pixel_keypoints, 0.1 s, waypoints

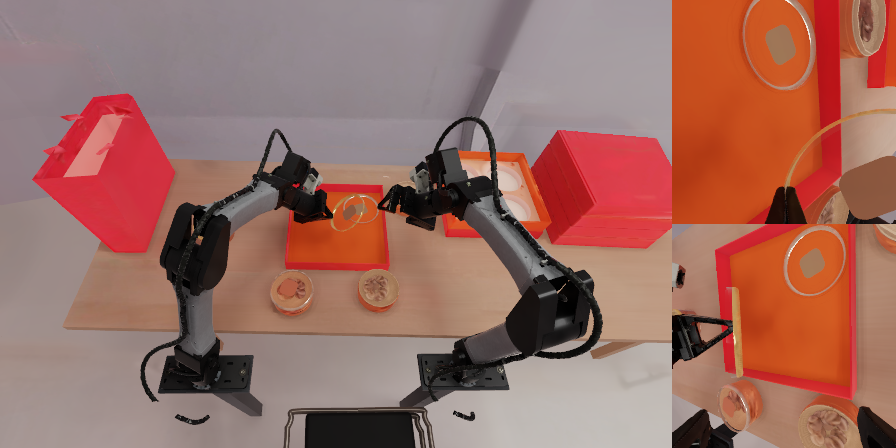R 148 -27 869, -53 14 84, 82 35 45, 92. L -20 -24 978, 63 28 72, 78 -26 -58, 3. Camera 909, 3 -56 -83

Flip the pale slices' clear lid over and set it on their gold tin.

R594476515536462476562496507 L457459496497470476494473474
